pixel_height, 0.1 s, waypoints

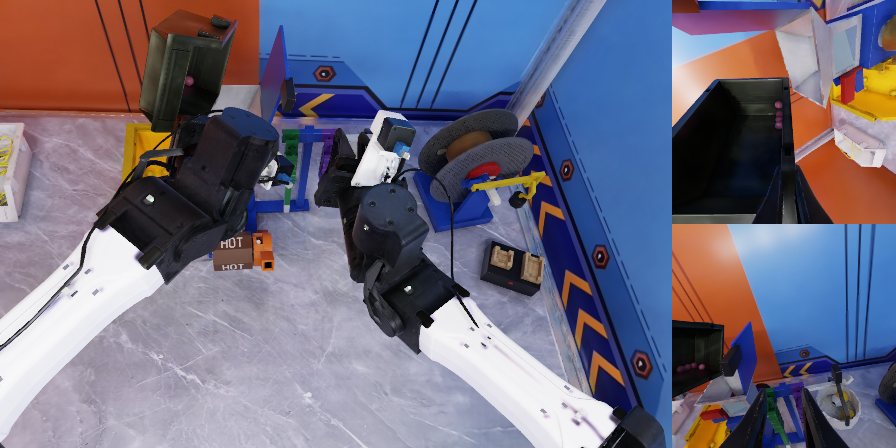R 90 505 430, -13 2 99, 96 25 12, 31. L -115 508 428, -31 36 88, -25 86 -44, 10. Camera 847, 12 85 51, 99 -14 0

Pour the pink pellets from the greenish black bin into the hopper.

R351140342501500499501 L193131333500496518490
